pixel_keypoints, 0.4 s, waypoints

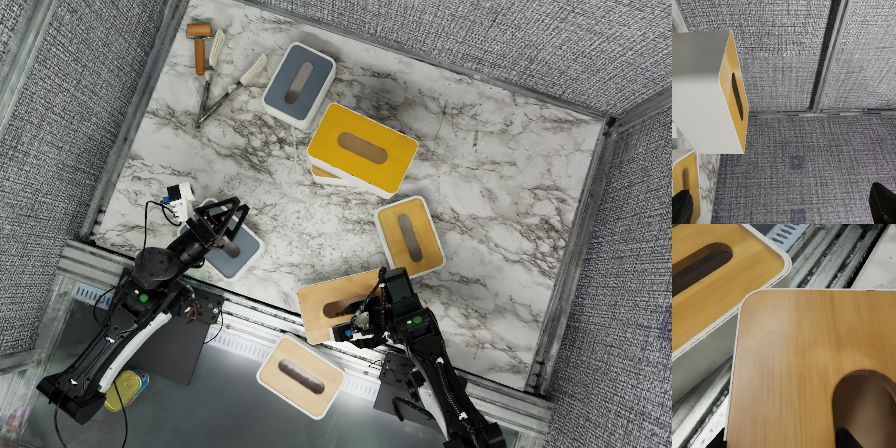R 18 227 1093, -75 23 62, -22 -97 9, 50. L -189 -32 945, 75 -65 7, 0 -11 -99, 93. Camera 1199, 0 -10 -99

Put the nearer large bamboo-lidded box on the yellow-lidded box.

R553639455511665461506630460 L355536500397469497409481503
